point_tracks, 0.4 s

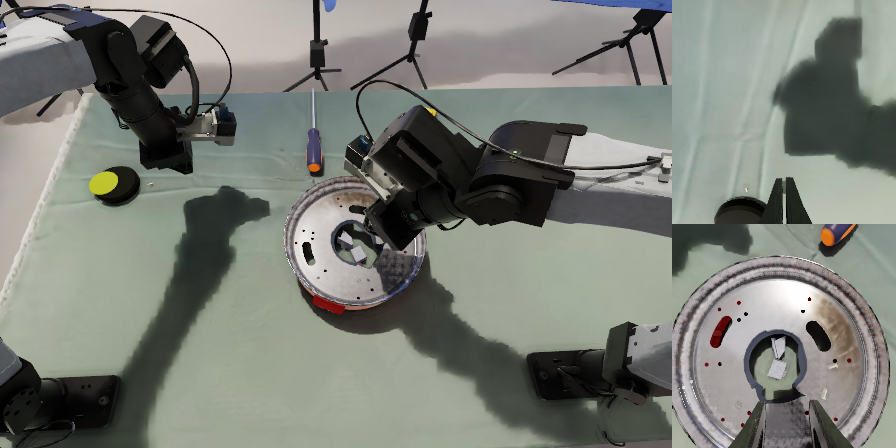R 63 -6 520, -38 15 91, 69 -61 39, 33. L -264 -99 595, 6 44 89, 30 85 -44, 4. Camera 589, 3 -45 -89
0: (425.4, 203.5, 0.410)
1: (365.9, 230.4, 0.510)
2: (387.8, 209.7, 0.530)
10: (148.2, 118.5, 0.487)
11: (186.7, 173.2, 0.590)
12: (185.2, 162.5, 0.600)

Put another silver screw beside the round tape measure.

0: (379.7, 216.1, 0.463)
1: (334.9, 237.6, 0.564)
2: (356.2, 218.0, 0.583)
10: (87.8, 100.2, 0.524)
11: (136.3, 150.4, 0.631)
12: (131.1, 144.2, 0.637)
